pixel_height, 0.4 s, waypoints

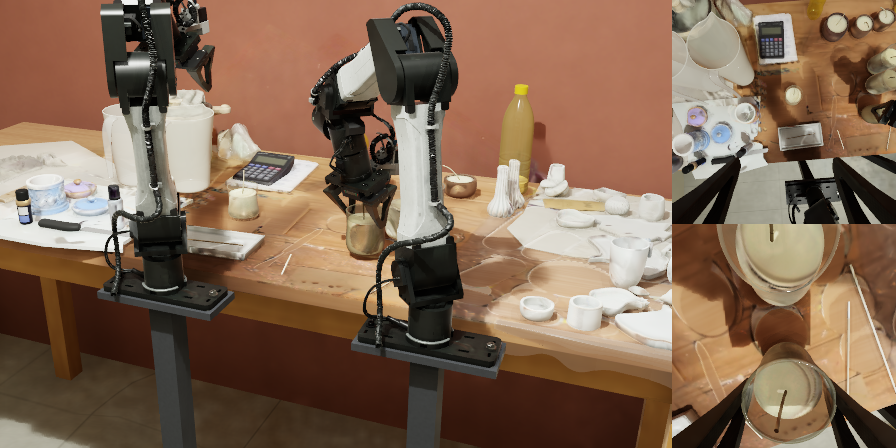R 55 526 1301, 21 96 18, 71 -2 -70, 72. L -272 302 1391, 22 87 44, 90 -1 -43, 94. Camera 602, 0 38 92, 100 0 0

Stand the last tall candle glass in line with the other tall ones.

R375204094503501499484 L184082300
